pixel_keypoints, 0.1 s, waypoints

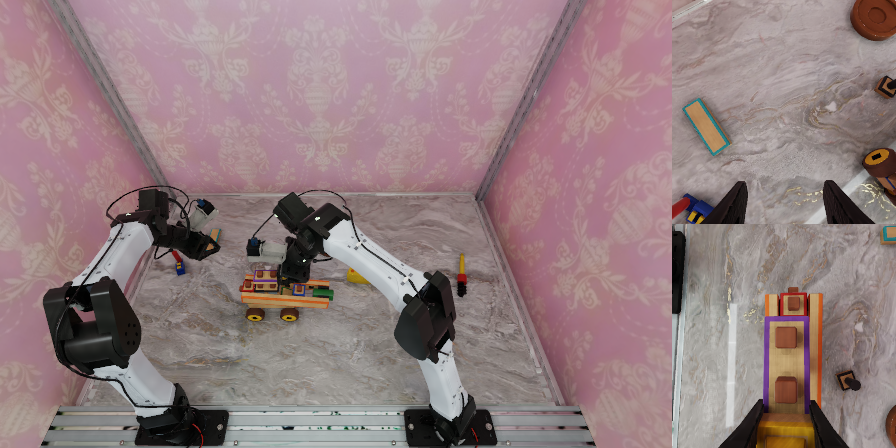R -129 125 776, -49 56 66, 1 -76 65, 31. L -355 56 899, 39 19 90, 80 42 -43, 55. Camera 872, -1 -64 -77

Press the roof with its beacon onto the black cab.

R462541520441588525443567515 L339520500384538498366520502
